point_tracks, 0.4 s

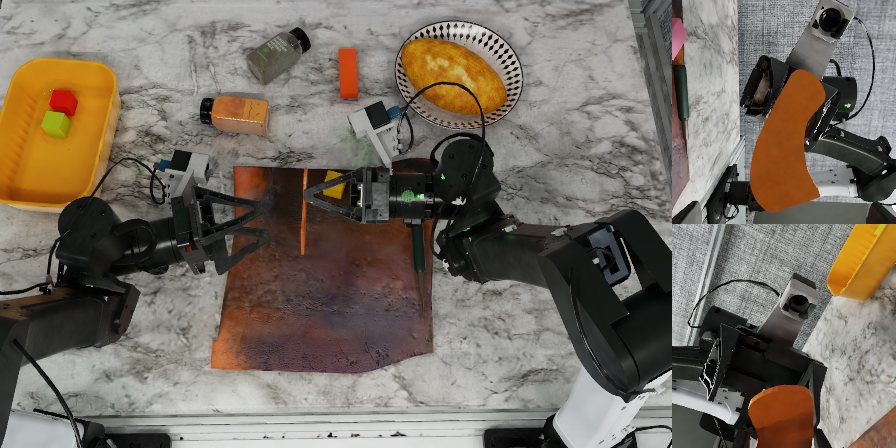R -26 -37 749, -100 -2 0, 0 -5 100, 30. L -98 -1 737, 97 -21 11, 2 -38 -92, 82. Camera 863, 2 -36 -93
0: (411.8, 196.3, 0.749)
1: (313.9, 194.2, 0.724)
2: (315.3, 194.1, 0.774)
10: (156.4, 244.1, 0.725)
11: (250.9, 206.1, 0.690)
12: (259.6, 238.7, 0.784)

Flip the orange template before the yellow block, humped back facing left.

0: (411.8, 196.3, 0.749)
1: (314.3, 194.2, 0.739)
2: (314.9, 194.2, 0.759)
10: (183.9, 236.4, 0.729)
11: (277.2, 194.0, 0.692)
12: (284.0, 226.1, 0.791)
